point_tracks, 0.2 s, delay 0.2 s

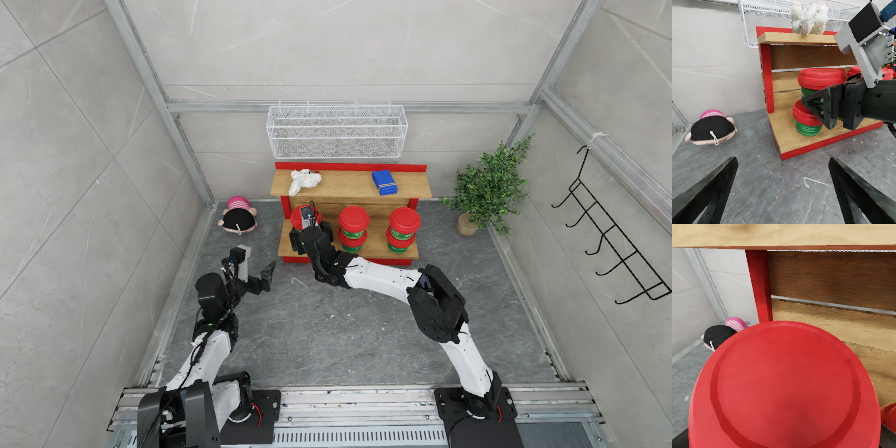R -91 8 896, -30 -53 79, 95 -25 19, 76. L -221 101 819, 36 -62 70, 93 29 -23, 94. Camera 879, 0 -64 -77
0: (316.4, 249.4, 0.801)
1: (292.1, 230.3, 0.887)
2: (321.7, 222.6, 0.905)
10: (233.4, 292.0, 0.734)
11: (276.6, 265.6, 0.806)
12: (242.0, 253.1, 0.831)

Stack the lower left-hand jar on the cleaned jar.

0: (314.9, 247.6, 0.798)
1: (296.4, 226.6, 0.886)
2: (313.3, 222.0, 0.897)
10: (234.5, 294.6, 0.740)
11: (277.3, 268.8, 0.813)
12: (243.0, 257.0, 0.840)
